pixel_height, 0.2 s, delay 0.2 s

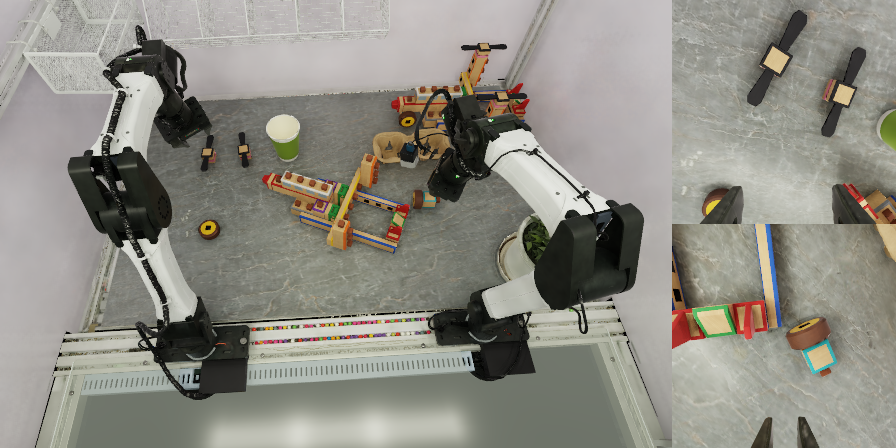R 209 697 455, -18 97 19, 46 -9 88, 15. L -345 667 591, 0 96 27, 84 -14 52, 51. Camera 844, -2 88 47, 100 2 0

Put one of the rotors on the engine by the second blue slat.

R435190147500500500499 L199136140501530508501
